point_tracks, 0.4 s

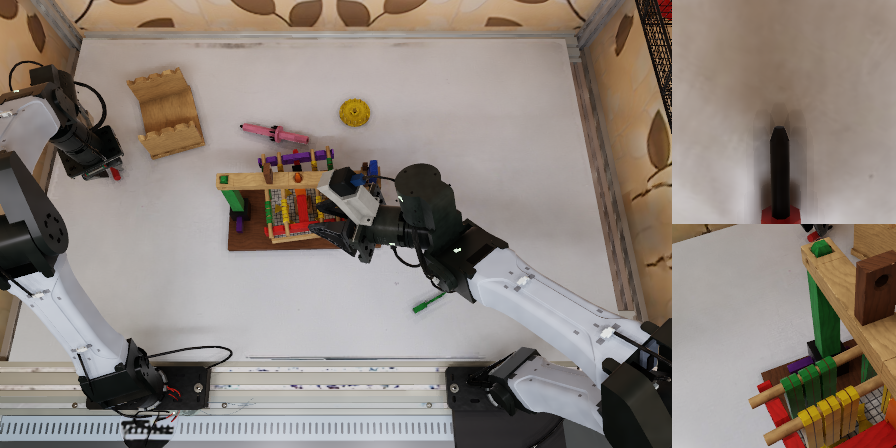R -24 -9 704, -90 -10 43, 30 -84 45, 35. L -448 -110 918, 0 27 96, 88 -46 12, 29. Camera 856, 0 -33 -94
0: (394.7, 226.0, 0.653)
1: (314.3, 233.6, 0.692)
2: (325.7, 203.8, 0.717)
10: (79.4, 142.9, 0.802)
11: (123.5, 163.5, 0.921)
12: (100.3, 174.6, 0.915)

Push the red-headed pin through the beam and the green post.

0: (394.8, 226.1, 0.653)
1: (314.4, 233.6, 0.692)
2: (325.7, 204.0, 0.717)
10: (82.8, 147.0, 0.811)
11: (126.1, 166.8, 0.930)
12: (103.0, 178.2, 0.924)
